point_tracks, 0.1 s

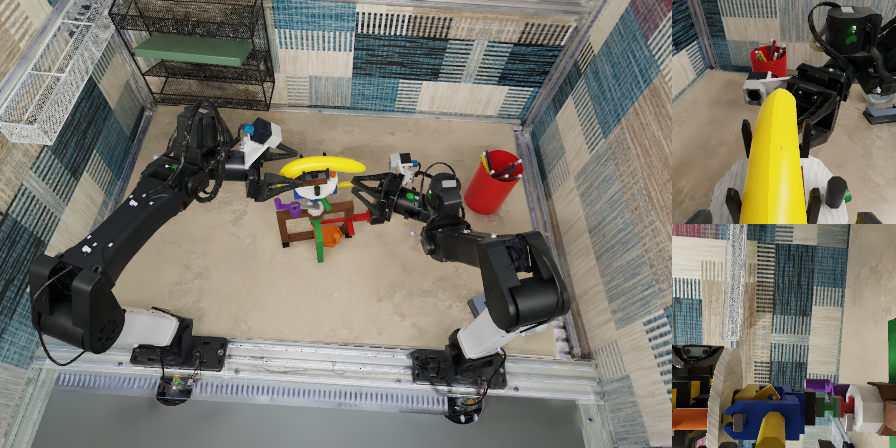R 48 -81 886, -93 -33 18, 0 46 89, 35. L -84 -107 795, 95 1 31, 15 87 -48, 65. Camera 946, 2 -49 -87
0: (412.0, 204.3, 0.864)
1: (358.9, 179.1, 0.861)
2: (357.8, 192.9, 0.910)
10: (228.4, 165.2, 0.758)
11: (294.8, 186.7, 0.775)
12: (290.5, 151.2, 0.815)

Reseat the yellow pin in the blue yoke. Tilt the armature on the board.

0: (406.6, 202.2, 0.864)
1: (353.6, 176.9, 0.859)
2: (352.5, 190.8, 0.908)
10: (234.6, 164.4, 0.761)
11: (300.9, 184.8, 0.781)
12: (295.0, 149.2, 0.821)
